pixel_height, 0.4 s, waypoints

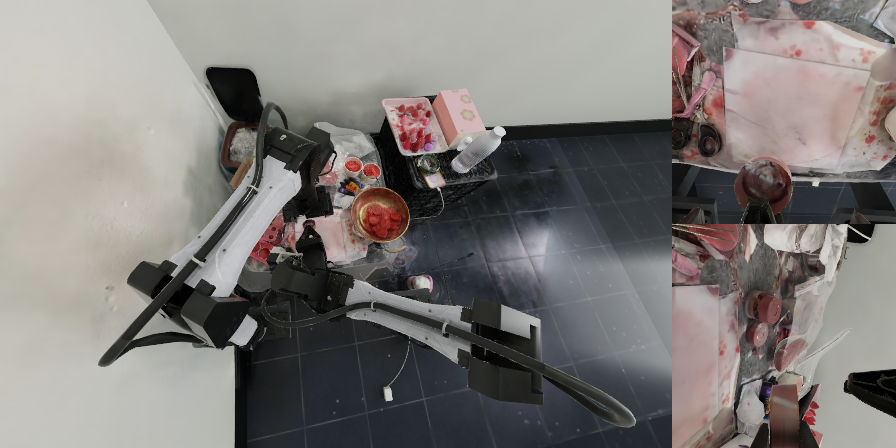R -50 529 137, -18 46 87, -16 -89 43, 14. L -46 496 169, 6 99 -9, 98 -5 19, 76. Camera 654, 5 96 29, 100 -5 0

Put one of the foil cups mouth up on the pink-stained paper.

R314230130503503499495 L311217155499500500499
